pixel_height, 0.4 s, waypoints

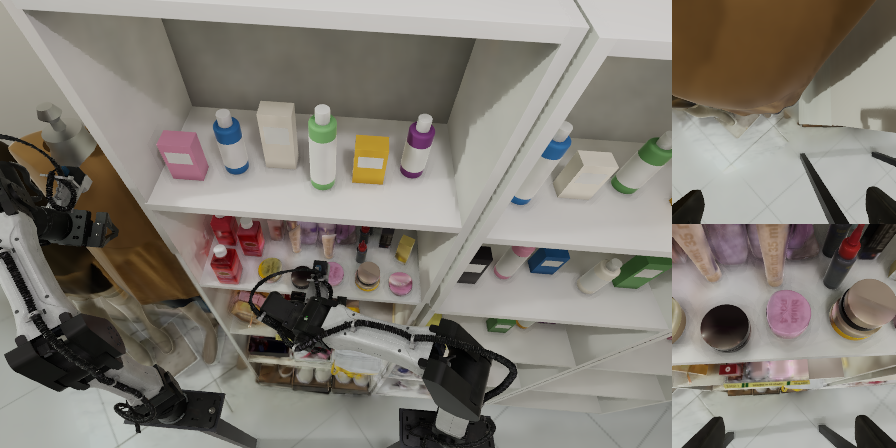R -13 819 350, 14 71 69, 99 -6 -13, 75. L -493 653 426, 6 88 47, 100 -2 -9, 94. Camera 1315, 2 82 57, 100 -2 0

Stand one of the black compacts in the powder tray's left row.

R296283404477519510499
